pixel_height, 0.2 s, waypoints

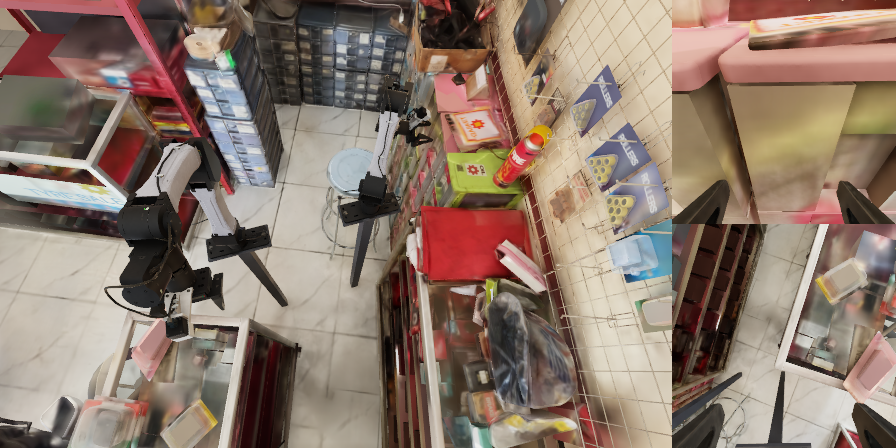R -294 719 119, 12 89 -45, -97 0 -26, 92. L 378 1064 889, 98 20 -1, -2 1 -100, 77. Camera 1313, 0 91 41, 100 0 0

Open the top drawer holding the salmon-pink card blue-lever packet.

L429133244497497502499
